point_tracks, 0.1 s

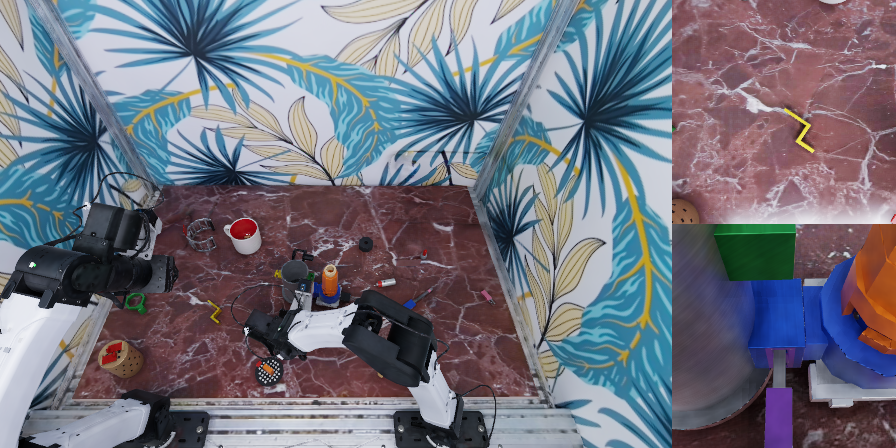R -77 232 899, 14 -14 98, 98 17 -12, 10. L -345 99 672, -2 15 99, 100 0 2, 52. Camera 883, 1 -62 -78
0: (294.9, 332.2, 0.782)
1: (301.4, 310.8, 0.901)
2: (312.2, 313.0, 0.897)
10: (124.9, 273.5, 0.554)
11: (179.4, 274.0, 0.673)
12: (142.8, 274.2, 0.672)

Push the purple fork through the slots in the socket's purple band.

0: (295.6, 330.9, 0.783)
1: (303.6, 310.1, 0.902)
2: (311.0, 311.6, 0.900)
10: (124.9, 273.6, 0.554)
11: (179.4, 274.2, 0.673)
12: (142.6, 274.3, 0.672)
